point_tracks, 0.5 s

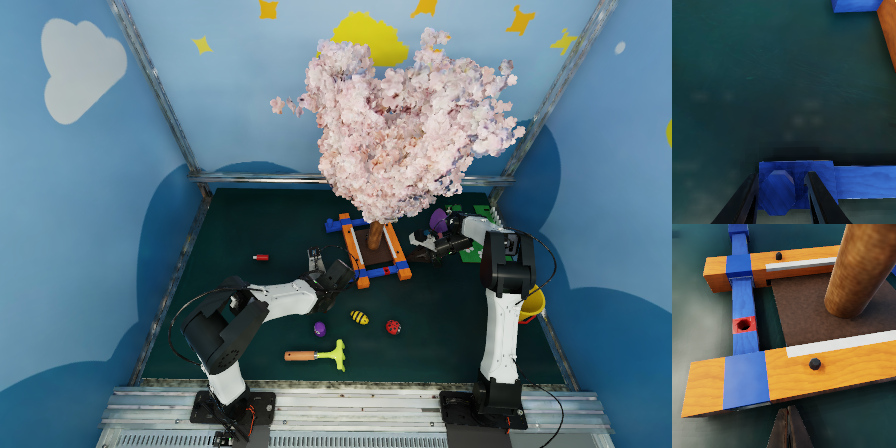R 249 114 1011, -83 37 42, -2 -77 64, 0. L -59 170 930, -16 -8 98, 98 -17 14, 32. Camera 870, 1 -64 -77
0: (445.8, 246.0, 0.960)
1: (411.1, 260.6, 1.004)
2: (410.0, 255.6, 1.017)
10: (321.0, 290.9, 0.812)
11: (325.1, 277.5, 0.934)
12: (308.6, 280.8, 0.927)

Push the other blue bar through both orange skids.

10: (320.3, 291.5, 0.813)
11: (324.2, 278.5, 0.935)
12: (307.6, 281.6, 0.927)
